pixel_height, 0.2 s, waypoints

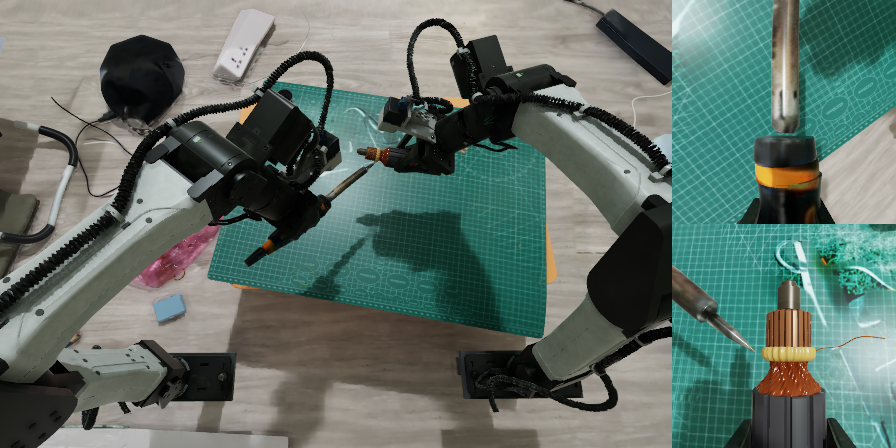R 123 580 319, -61 79 3, 14 7 99, 37. L -40 540 195, 37 93 8, 73 -23 -64, 24. Camera 729, 1 95 32, 100 -1 0

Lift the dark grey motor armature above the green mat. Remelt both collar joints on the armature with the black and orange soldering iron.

R402158149499500500463 L308213186502499501476
